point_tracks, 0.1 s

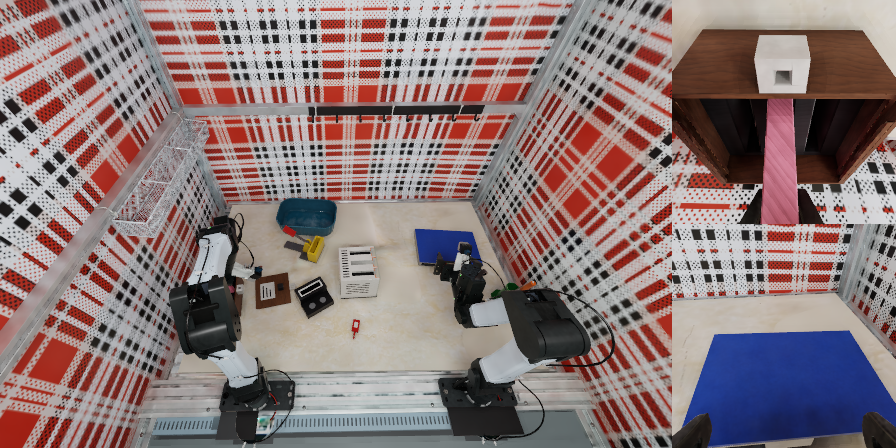R 404 113 940, 16 -57 80, 99 7 -14, 91. L -365 182 860, -39 63 67, 14 76 -63, 15. Camera 896, 0 -65 -76
0: (461.3, 283.2, 0.844)
1: (437.1, 255.7, 0.948)
2: (471.0, 258.4, 0.932)
10: (223.8, 261.8, 0.779)
11: (218.6, 287.4, 0.849)
12: (220.0, 277.3, 0.871)

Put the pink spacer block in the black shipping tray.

0: (461.3, 283.2, 0.844)
1: (437.1, 255.6, 0.948)
2: (471.1, 258.4, 0.932)
10: (224.0, 261.8, 0.782)
11: (219.0, 285.6, 0.855)
12: (219.8, 279.9, 0.868)
